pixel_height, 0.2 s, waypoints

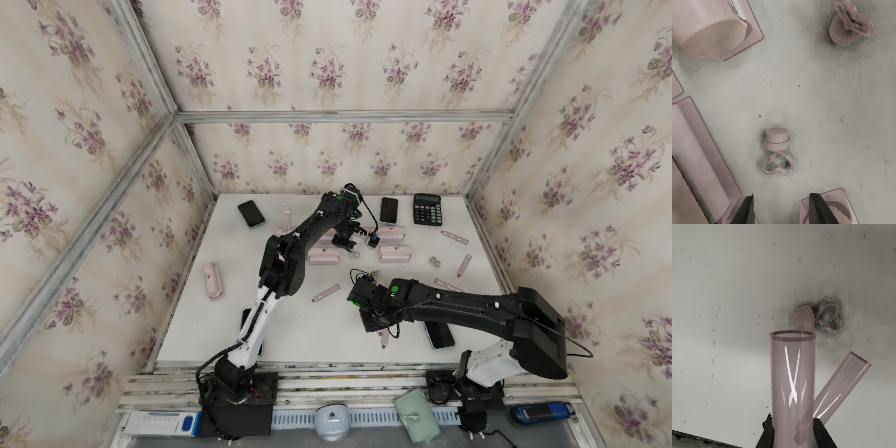R 121 793 295, -5 97 22, 96 -1 29, 20. L 66 803 557, 29 96 3, -43 16 -89, 32. Camera 875, 1 77 63, 100 -1 0

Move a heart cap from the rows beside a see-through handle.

R366320069501495502494 L354248062500498499501
